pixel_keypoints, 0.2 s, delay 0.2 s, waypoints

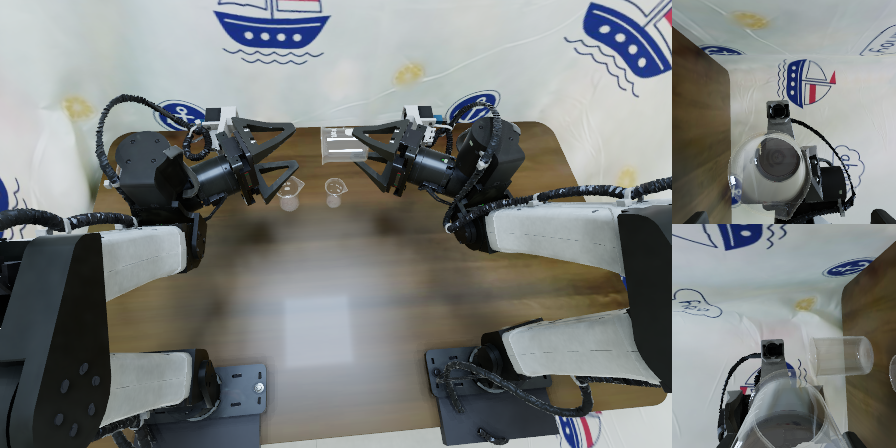R 36 -121 523, -92 -36 18, -1 47 88, 51. L -70 -110 500, 87 -43 25, 5 -43 -90, 81. Camera 607, 5 -44 -90

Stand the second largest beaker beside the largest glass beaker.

R596425483522375501520394435 L376438499450356505455417496
